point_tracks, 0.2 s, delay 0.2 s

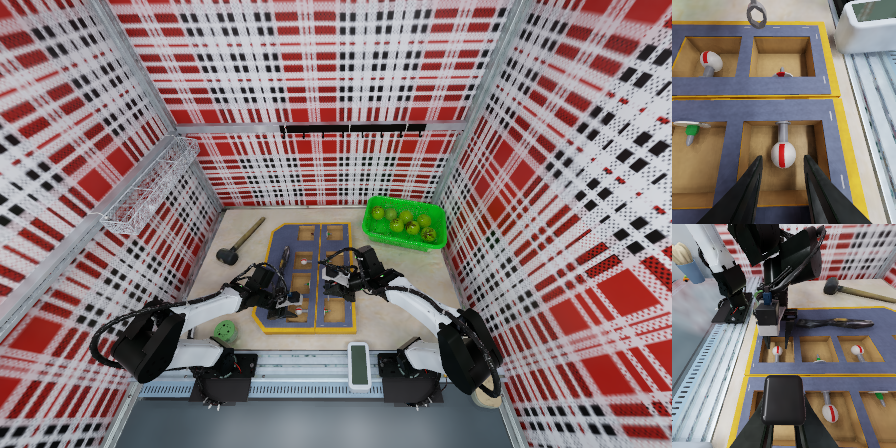R -30 222 759, -88 33 35, -1 -74 68, 15. L -154 318 837, 71 46 53, -2 77 -64, 42. Camera 892, -1 -65 -76
0: (359.5, 281.2, 0.717)
1: (327.0, 294.6, 0.747)
2: (327.2, 284.8, 0.771)
10: (266.7, 300.1, 0.774)
11: (293.7, 317.7, 0.817)
12: (296.0, 301.0, 0.856)

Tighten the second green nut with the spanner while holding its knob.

0: (342.0, 273.2, 0.744)
1: (311.9, 283.6, 0.784)
2: (312.3, 278.4, 0.796)
10: (260.5, 283.9, 0.730)
11: (293.6, 301.3, 0.751)
12: (296.0, 284.4, 0.794)
